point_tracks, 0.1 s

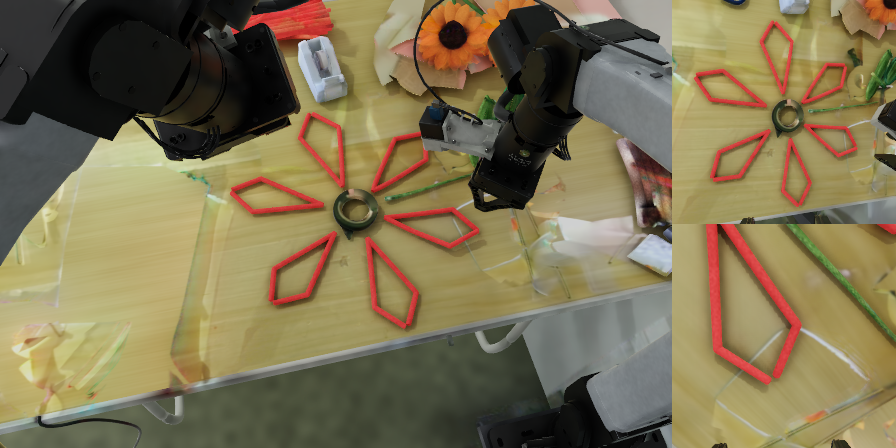R 193 -43 706, -11 42 90, 42 -80 43, 46. L -68 -96 476, 17 -5 98, 92 -34 -18, 27. Camera 703, 3 -46 -89
0: (530.0, 136.3, 0.598)
1: (481.3, 210.2, 0.692)
2: (497.2, 169.8, 0.720)
10: (196.8, 84.6, 0.358)
11: (280.8, 100.9, 0.472)
12: (230.7, 121.8, 0.480)

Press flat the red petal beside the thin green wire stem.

0: (520.6, 150.9, 0.609)
1: (481.4, 222.8, 0.703)
2: (491.5, 184.4, 0.729)
10: (197.0, 84.6, 0.358)
11: (281.0, 100.9, 0.472)
12: (230.4, 122.0, 0.481)
